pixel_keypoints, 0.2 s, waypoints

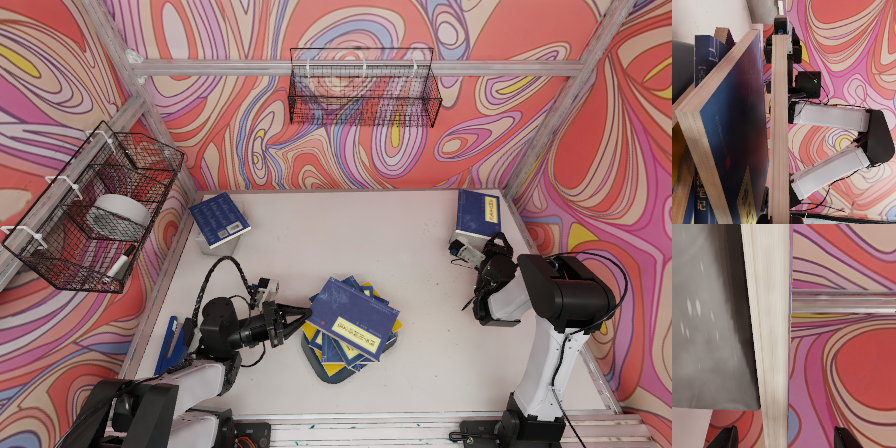R 463 49 873, 46 -66 60, 1 -67 -75, 46. L -67 203 680, 94 -20 28, 7 -68 -73, 9. Camera 798, 0 -64 -77

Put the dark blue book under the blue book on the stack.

R653568513656533510665511511 L419662525471635526471641517
